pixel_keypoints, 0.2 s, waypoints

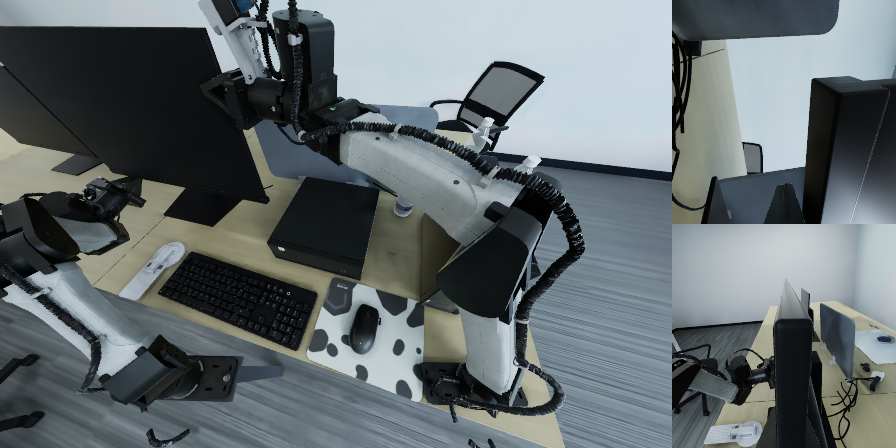R -208 -225 314, -96 -26 12, 27 -72 64, 9. L -624 -155 595, 25 -86 45, -7 -48 -88, 0. Camera 543, -3 -60 -80

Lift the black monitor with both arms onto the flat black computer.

R457275335371243313380237299 L269462429297410427303416430
